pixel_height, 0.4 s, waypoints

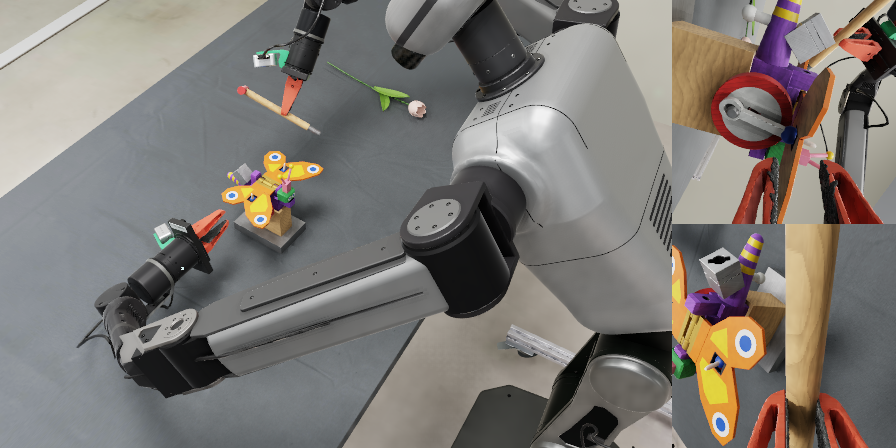R -98 797 1028, -34 78 -53, 0 56 83, 13. L -206 857 789, 58 0 82, -24 -96 17, 18. Camera 983, 0 74 67, 100 0 0

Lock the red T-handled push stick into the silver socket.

R278103205497499505487 L222221126500500500501
